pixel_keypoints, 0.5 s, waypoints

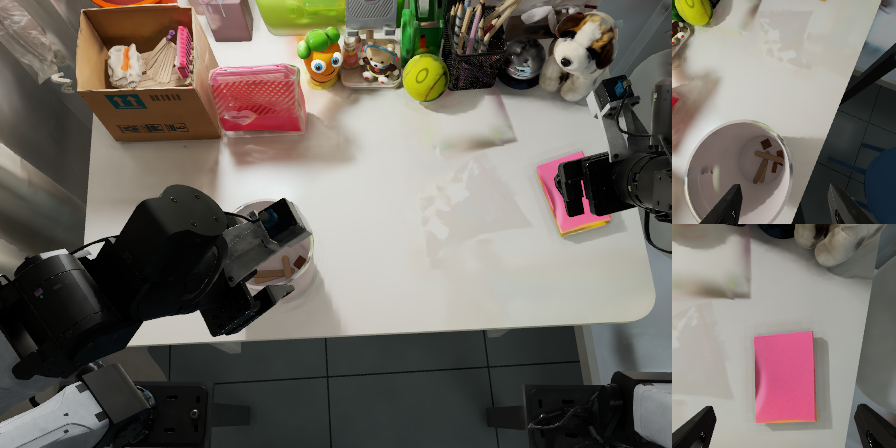R 331 -65 788, -7 -15 99, 97 -25 3, 94. L -71 47 672, 57 -5 82, 47 84 -27, 59. Camera 851, -5 -30 -95

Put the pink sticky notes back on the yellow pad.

R816440490716447491806411492 L345589492447618493414517494
